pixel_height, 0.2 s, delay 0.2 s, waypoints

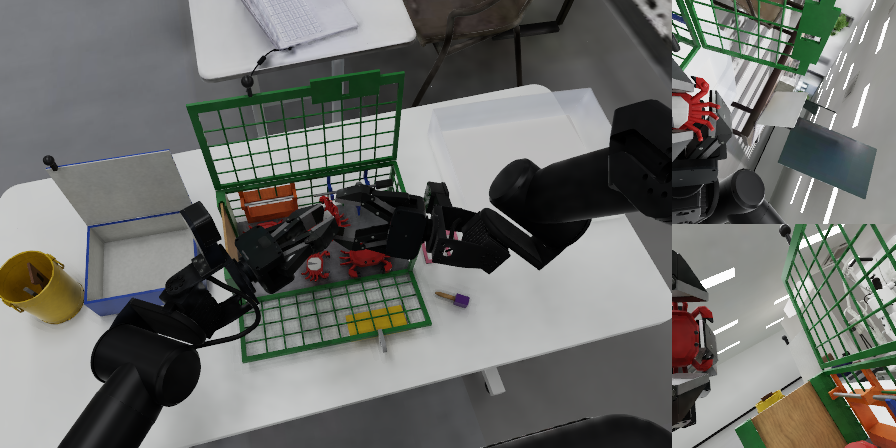R 5 640 355, -99 -6 16, -13 85 -50, 55. L -19 629 339, 81 -6 58, 52 -38 -77, 29. Camera 863, 0 88 47, 100 0 0

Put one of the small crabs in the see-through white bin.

R339216222500500499479 L322221234500500500493
